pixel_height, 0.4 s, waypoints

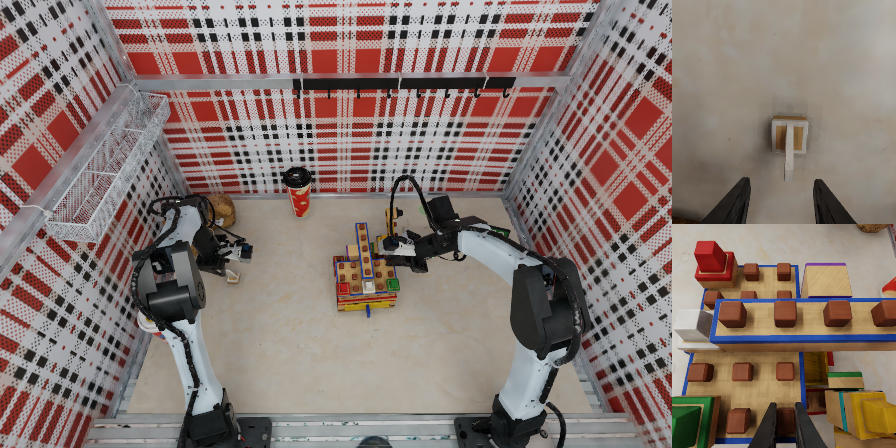R 138 764 507, -72 68 10, -8 -23 97, 13. L -328 837 537, 15 99 1, -4 2 -100, 44. Camera 899, 0 77 64, 100 1 0

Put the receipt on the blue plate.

R390261135500500500487 L227268063497502497499
